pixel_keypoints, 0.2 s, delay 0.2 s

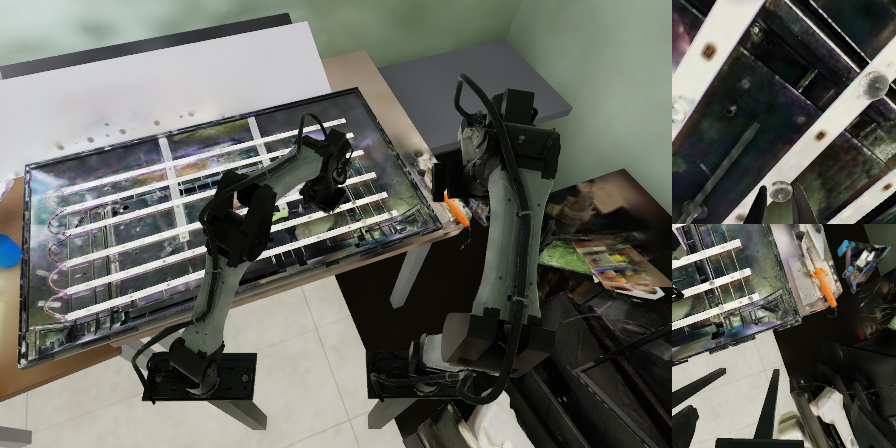R 231 -63 738, -2 12 99, 100 -2 3, 92. L -27 -39 1035, 8 44 90, 85 44 -29, 14. Camera 881, 2 -53 -85

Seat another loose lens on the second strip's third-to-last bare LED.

R649426500 L485442504494480505486474503
